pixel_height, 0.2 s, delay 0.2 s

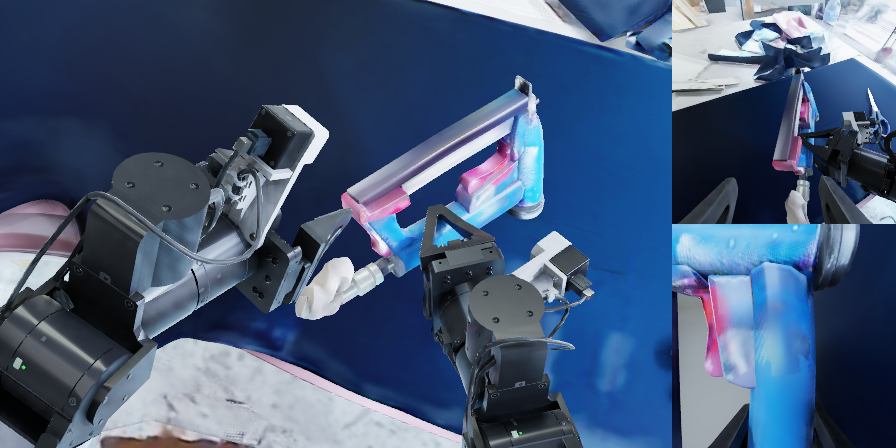R 101 830 328, -19 36 91, 10 93 -35, 42. L -20 656 290, 63 47 62, 72 -4 -70, 59. Camera 1054, 0 93 38, 100 0 0

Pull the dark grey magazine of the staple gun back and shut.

R436253222468503462458 L158202392483471517501
